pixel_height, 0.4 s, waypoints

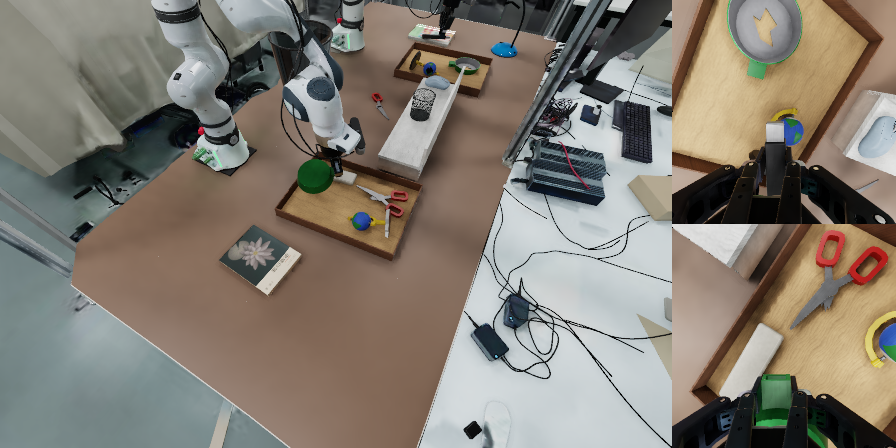R -4 752 751, 11 97 20, 20 18 -96, 33. L 503 692 1593, -13 96 -24, 4 -23 -97, 24. Camera 866, -1 82 57, 100 1 0

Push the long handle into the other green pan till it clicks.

R350135163534481473467 L432032228474465532476
